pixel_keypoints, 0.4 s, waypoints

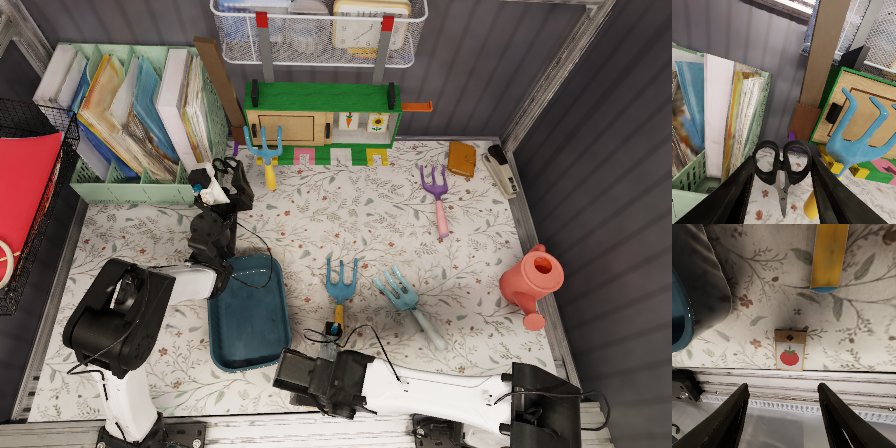R -33 324 773, -22 42 88, 97 18 15, 68. L -236 -117 853, -4 -93 37, 98 -12 -18, 57. Camera 908, 5 -46 -89

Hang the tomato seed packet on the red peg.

R496742500460743500507751501 L392480525401402526386407517
